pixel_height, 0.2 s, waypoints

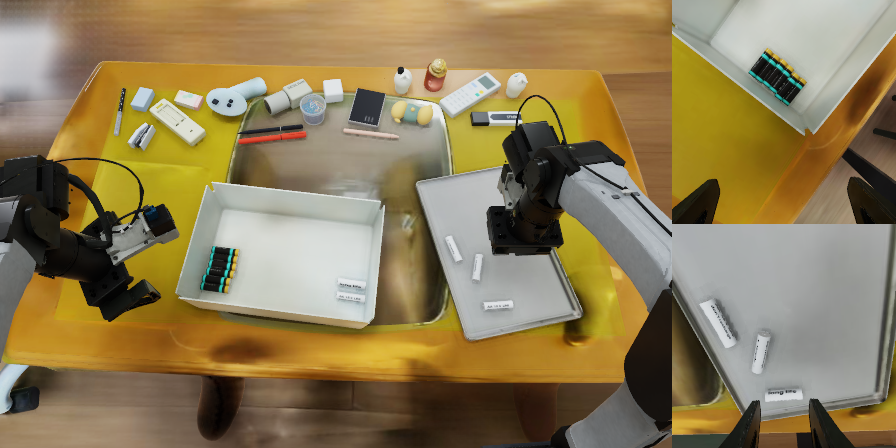R 282 727 309, 1 100 -1, 100 -1 -1, 36. L -285 661 245, 30 94 18, 51 0 -86, 91. Camera 818, 0 90 44, 100 0 0

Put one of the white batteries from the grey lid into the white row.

R488250067492521503501 L108272166500493506501
